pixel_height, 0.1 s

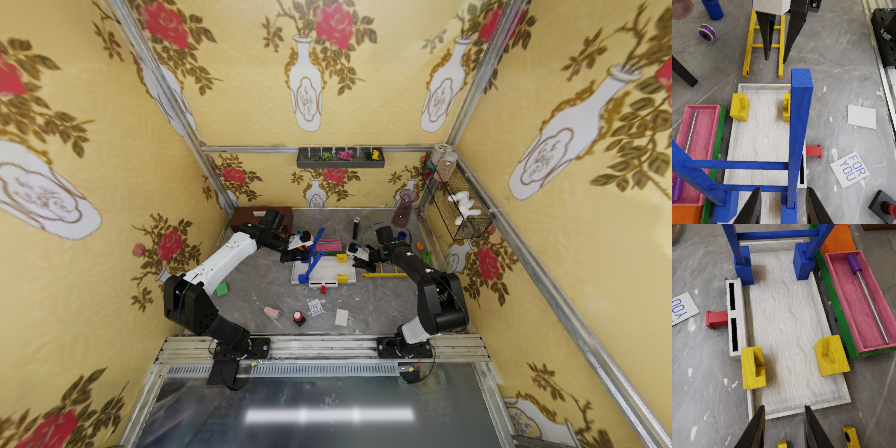R 80 765 434, -69 70 16, 17 -7 98, 27. L -124 670 414, 72 69 3, 3 1 -100, 29. Camera 893, 0 76 65, 100 1 0

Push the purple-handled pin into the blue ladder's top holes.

R364267104492495470499 L305256230499502498501
